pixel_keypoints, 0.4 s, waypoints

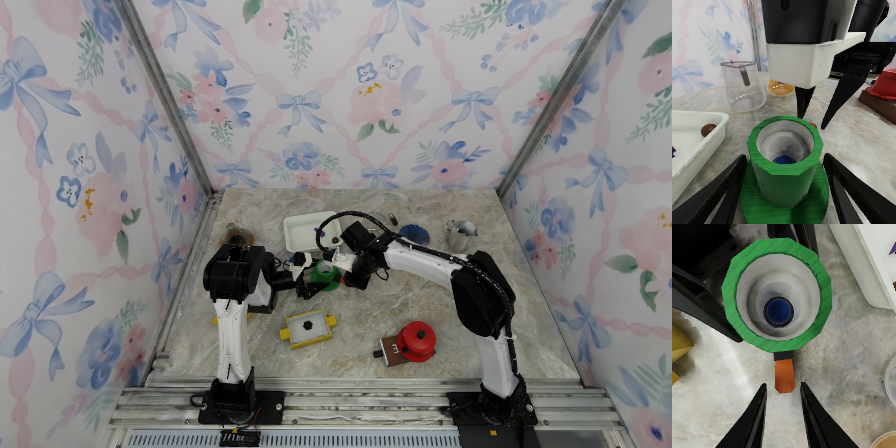R 46 169 934, -29 47 83, 37 -74 55, 35. L -43 154 954, 96 -14 25, 27 74 -62, 79. Camera 879, 1 -63 -78

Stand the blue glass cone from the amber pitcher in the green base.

R536545453519581459525554463 L439580474482594469475548475
